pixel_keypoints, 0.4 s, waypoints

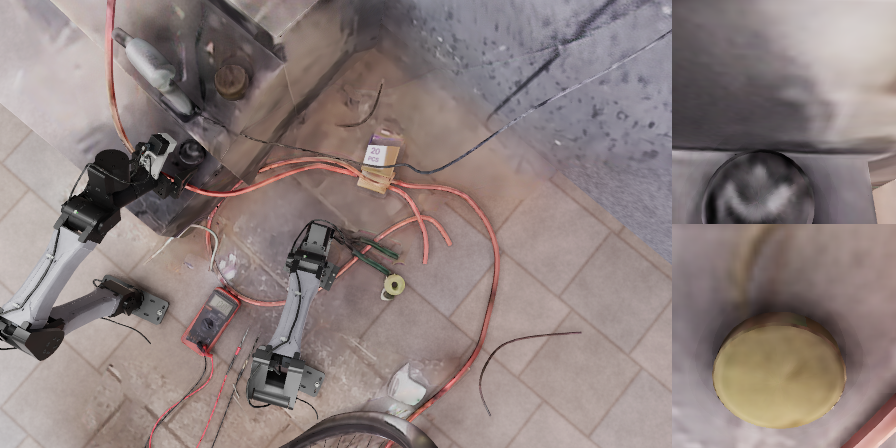R -65 123 1144, -2 14 99, 91 42 -4, 87. L -362 -149 969, 51 -53 68, 75 65 -6, 81. Camera 1205, 0 -8 -100

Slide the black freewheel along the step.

R477559527463548524494570526 L314429540369414538340377538
